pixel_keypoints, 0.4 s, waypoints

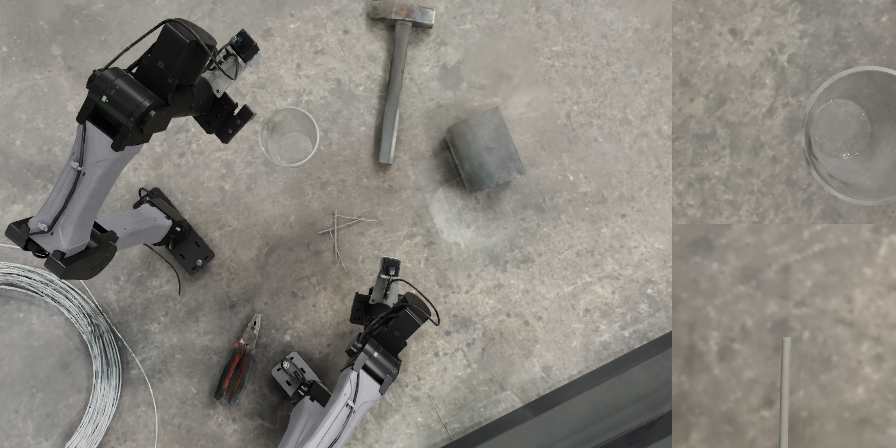R 85 132 1055, 4 -42 90, 98 17 4, 2. L -168 -210 833, 34 -26 90, 65 76 -3, 92. Camera 1134, 0 -5 -100

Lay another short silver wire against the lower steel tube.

R544685496555635497561644495 L351310500
